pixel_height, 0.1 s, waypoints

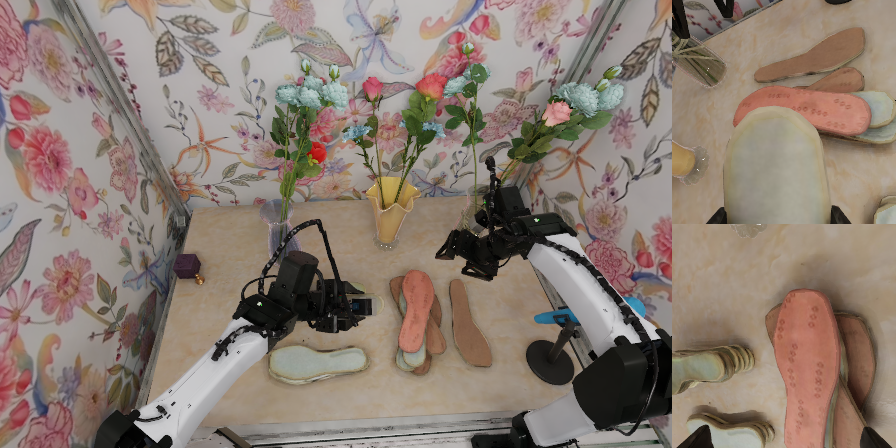R 261 668 448, -39 87 31, 84 47 -26, 74. L 35 657 334, 80 54 27, -2 46 -89, 49. Camera 883, -2 76 65, 100 2 0

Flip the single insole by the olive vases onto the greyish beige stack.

R481280184472484453501 L349334146458478539485
